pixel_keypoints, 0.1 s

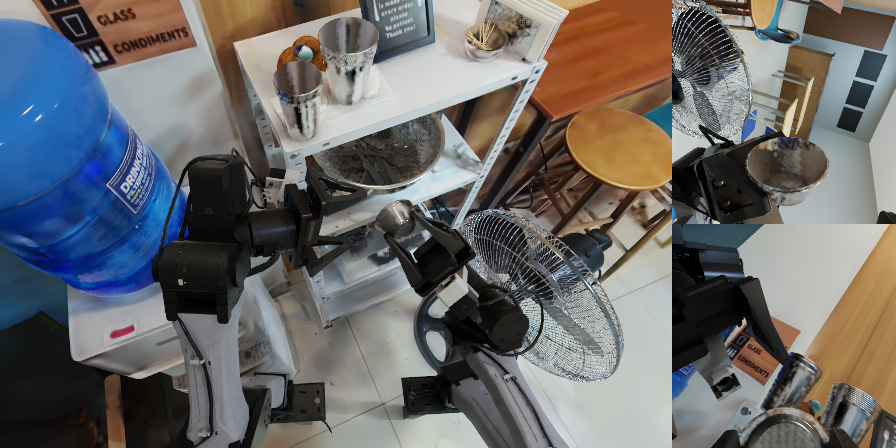R 97 9 536, -70 -59 -40, 71 -65 -27, 47. L 18 -7 530, 90 -15 41, 18 -72 -66, 91. Camera 458, -2 -50 -87

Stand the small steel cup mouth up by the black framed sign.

R617577500552531499585488501 L445502513534435513517515513
